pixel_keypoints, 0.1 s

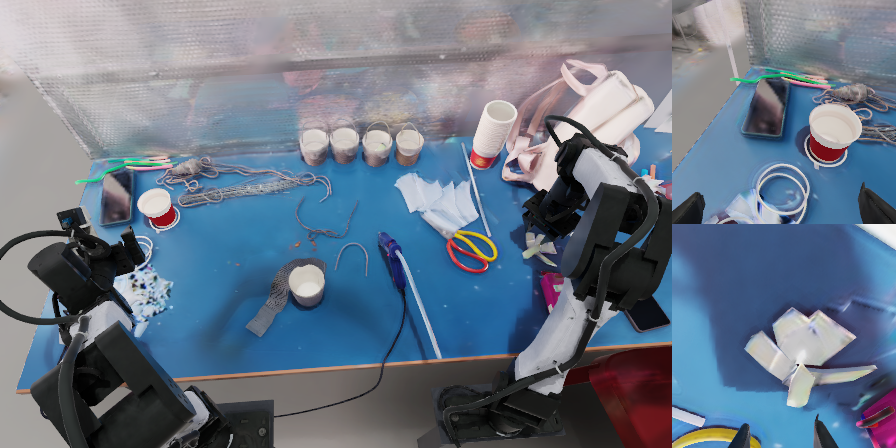R 437 23 897, 3 55 84, 60 66 -46, 34. L -444 29 791, -30 -54 79, 94 -29 16, 88. Camera 828, -1 -54 -84

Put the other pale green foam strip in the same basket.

R724474506688509506711536503 L261582500299511499244534500
